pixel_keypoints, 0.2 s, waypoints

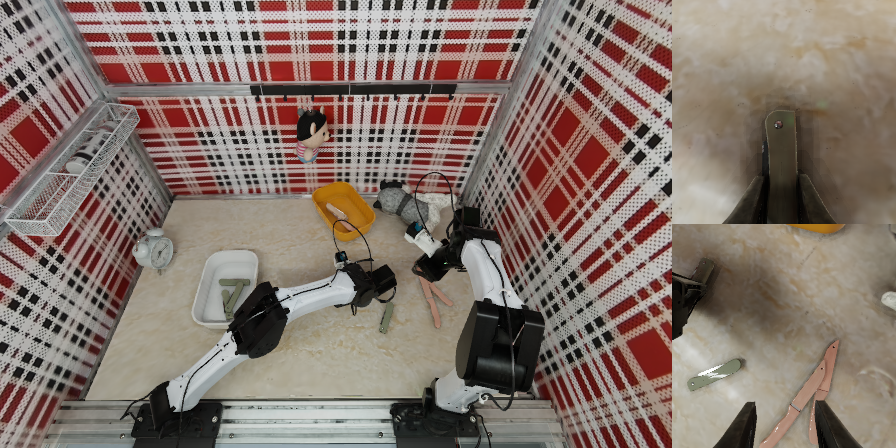R 236 114 871, -35 29 89, 71 -54 45, 42. L 21 202 972, -23 12 97, 95 -21 25, 22. Camera 902, 0 -64 -77

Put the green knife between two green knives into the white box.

R614548500577572498592550502 L510584444505577450496581454
